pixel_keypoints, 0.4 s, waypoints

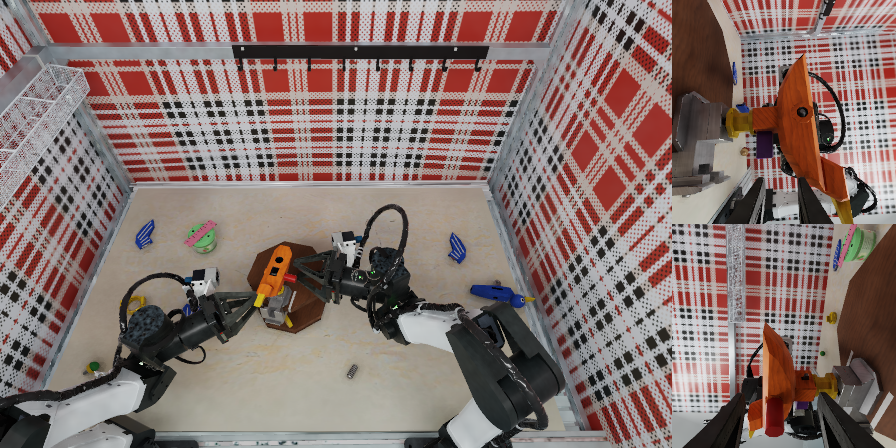R -71 94 780, -97 -19 17, 2 60 80, 53. L -160 148 753, 87 -41 29, 0 -59 -81, 22. Camera 876, 1 -64 -77

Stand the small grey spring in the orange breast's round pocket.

R523589500463556503467581497 L356667507415616518417629510
